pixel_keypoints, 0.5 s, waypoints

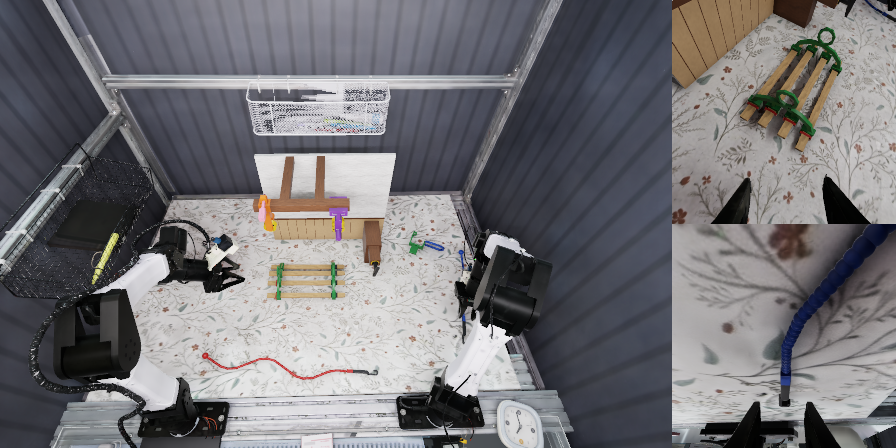R 372 260 895, -8 87 48, 98 16 -13, 29. L -277 138 884, 74 17 65, 46 57 -68, 47. Camera 891, 0 -64 -77

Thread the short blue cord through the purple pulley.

R640594515621638517635643518 L358568500405583503399563496
